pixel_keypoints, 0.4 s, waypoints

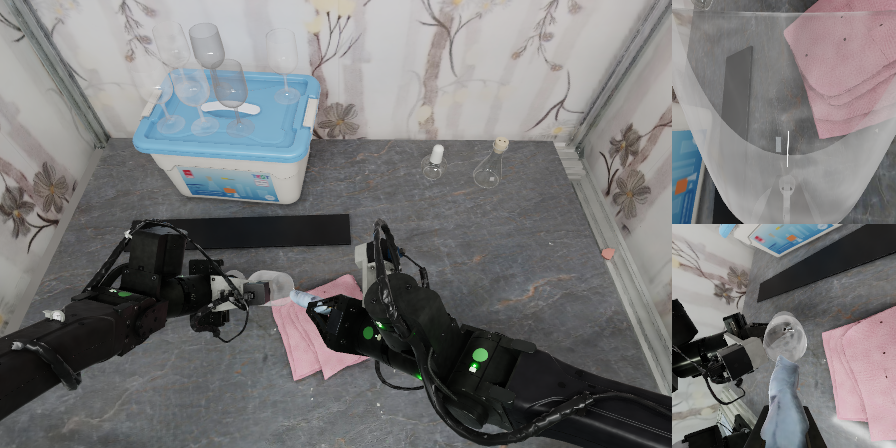R -22 122 577, -69 -12 71, 65 32 69, 21. L -156 107 707, 54 2 84, 3 100 -4, 6. Camera 712, -1 -58 -81

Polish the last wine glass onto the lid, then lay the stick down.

R551670499479628512489632487 L360603475421599474422580472
